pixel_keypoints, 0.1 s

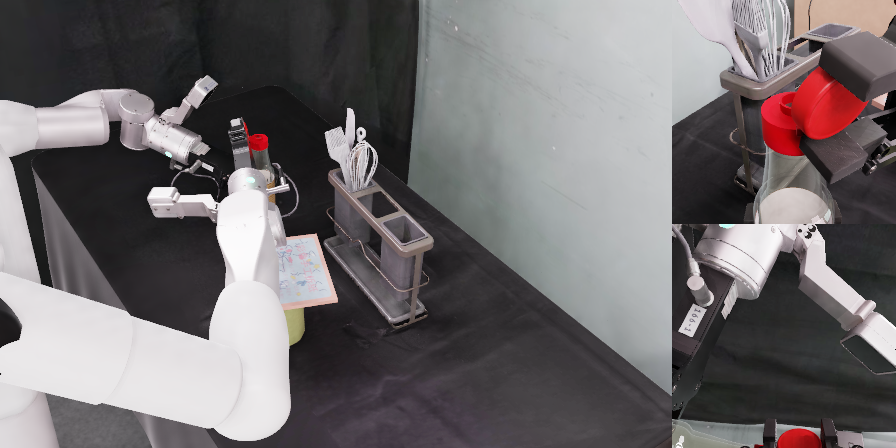R -155 -145 1331, -16 -62 77, -18 -75 -64, 30. L -126 -67 1405, 89 43 -12, -37 57 -74, 45. Camera 931, 1 -79 -61

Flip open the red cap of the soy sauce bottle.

R411434502409386499401357505 L366397500421452506432432495
